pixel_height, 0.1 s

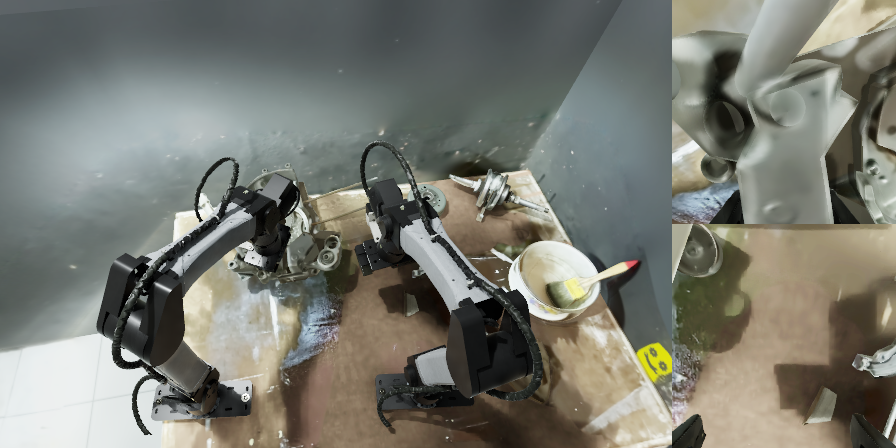R 111 801 431, -6 98 19, 96 0 30, 86. L -134 808 444, 1 99 15, 31 -14 94, 47. Camera 922, 1 83 55, 100 -1 0

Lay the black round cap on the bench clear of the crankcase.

R383263120500500500499 L273258115500500501455
